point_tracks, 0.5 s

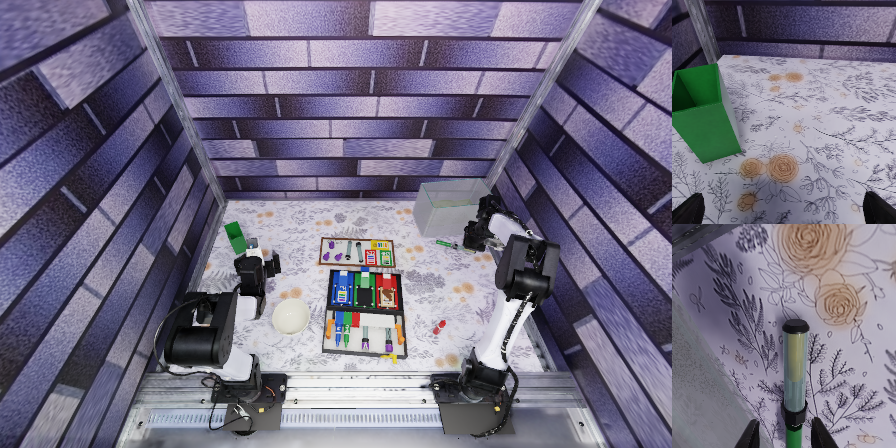R 496 72 1022, 9 36 93, -31 90 -32, 30. L -264 107 937, -18 -49 86, 98 -10 14, 94. Camera 886, 0 -65 -76
0: (480.8, 232.5, 0.910)
1: (468.8, 237.0, 1.030)
2: (466.7, 249.2, 1.014)
10: (256.8, 278.0, 0.834)
11: (276.2, 253.2, 0.945)
12: (242.2, 257.1, 0.928)

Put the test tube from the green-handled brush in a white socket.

0: (476.7, 236.7, 0.937)
1: (465.3, 240.9, 1.057)
2: (463.5, 252.7, 1.040)
10: (256.8, 278.0, 0.834)
11: (276.2, 253.1, 0.945)
12: (242.2, 257.1, 0.928)
